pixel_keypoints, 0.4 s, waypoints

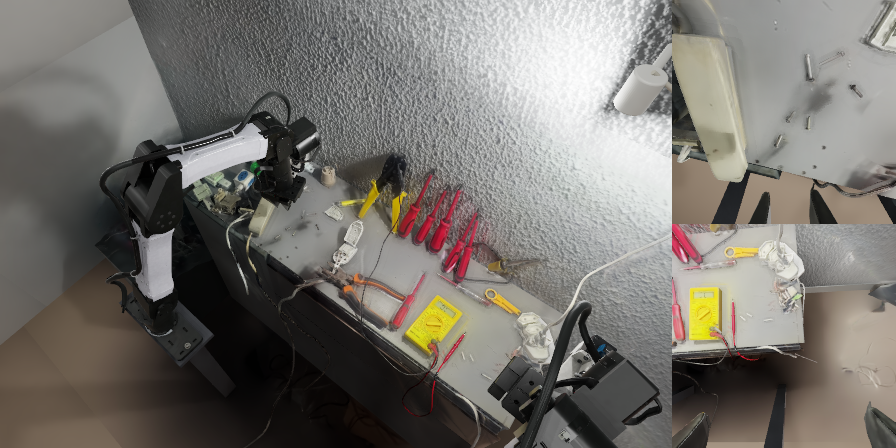R 292 252 644, 29 18 94, 75 57 -34, 92. L -126 -47 1065, -1 51 86, 93 32 -18, 21. Camera 986, 0 -54 -84

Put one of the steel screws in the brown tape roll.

L451441548461489541449484538
